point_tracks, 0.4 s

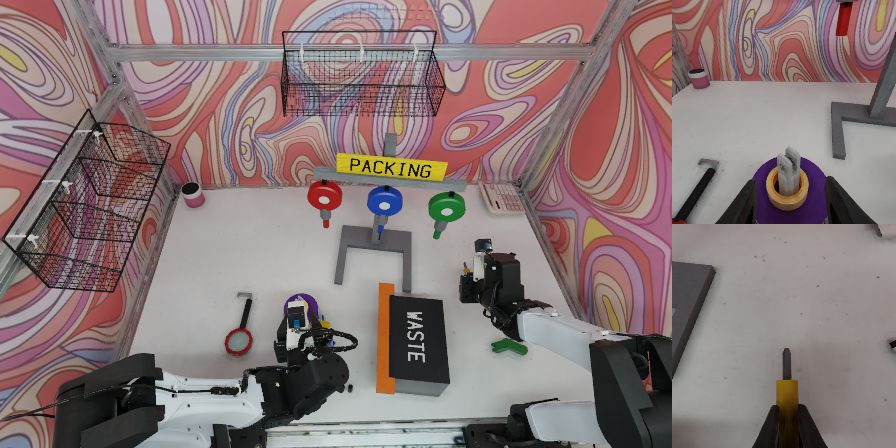R 332 133 915, -1 -17 99, 100 -2 1, 13. L -76 189 775, -11 -66 74, 99 -10 6, 45. Camera 872, 0 -63 -78
0: (490.0, 294.8, 0.797)
1: (463.0, 277.6, 0.915)
2: (476.3, 277.3, 0.915)
10: (302.6, 368.1, 0.686)
11: (315.3, 312.1, 0.777)
12: (284.5, 315.6, 0.773)

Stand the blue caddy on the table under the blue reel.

0: (490.0, 294.8, 0.797)
1: (465.6, 277.5, 0.915)
2: (473.6, 277.4, 0.915)
10: (300.6, 354.5, 0.715)
11: (314.5, 303.2, 0.808)
12: (284.9, 305.3, 0.804)
